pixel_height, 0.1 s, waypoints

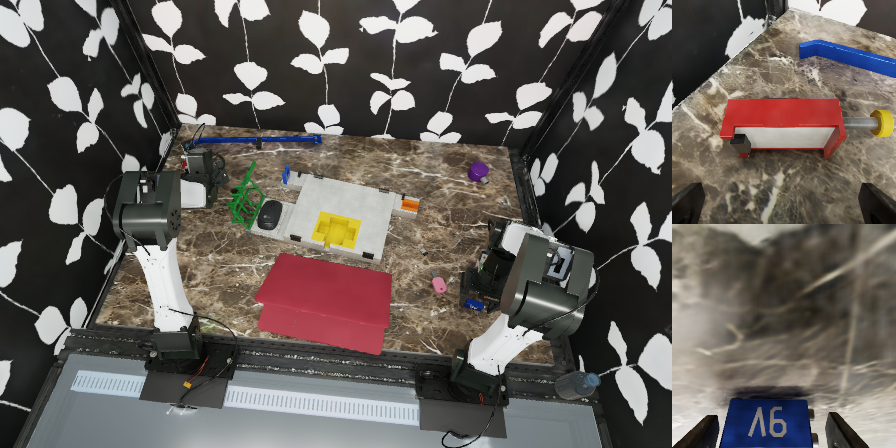R 361 889 334, -8 96 -26, 95 0 -30, 65. L -391 866 725, -38 55 74, 89 1 46, 94. Camera 909, 1 84 54, 100 -2 0

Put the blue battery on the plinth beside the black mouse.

R475304016501499500501 L200174043501500499499
